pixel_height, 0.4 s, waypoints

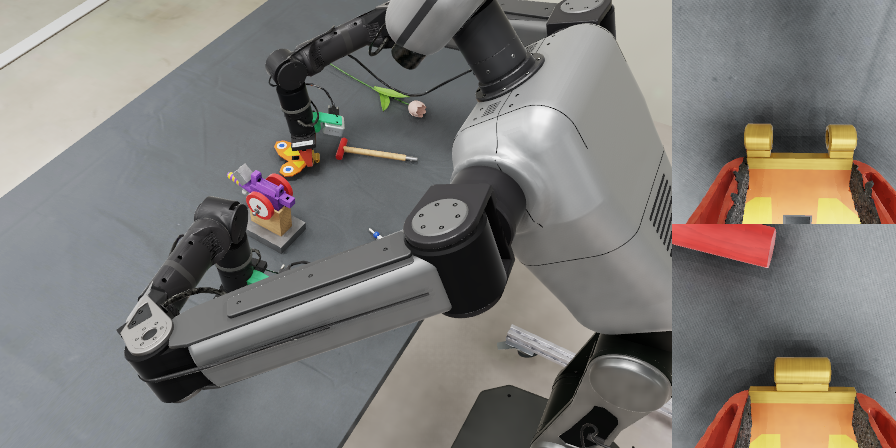R -64 955 1074, 17 98 3, 3 2 -100, 43. L -161 951 666, 6 100 0, -38 2 -93, 43. Camera 983, 0 74 67, 100 0 0

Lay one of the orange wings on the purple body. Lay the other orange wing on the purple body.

R308149045500500500457 L247296058498492500457
